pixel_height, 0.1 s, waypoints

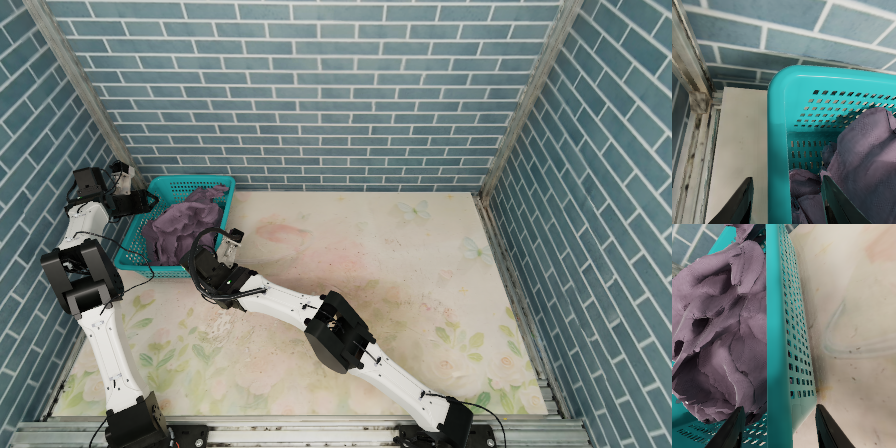R -322 786 535, -41 52 75, 76 65 -4, 51. L -561 779 745, 20 63 75, 96 -26 -4, 51. Camera 880, 1 76 65, 100 -1 0

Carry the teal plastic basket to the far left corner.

R222254131500500500501 L139192146500499500501
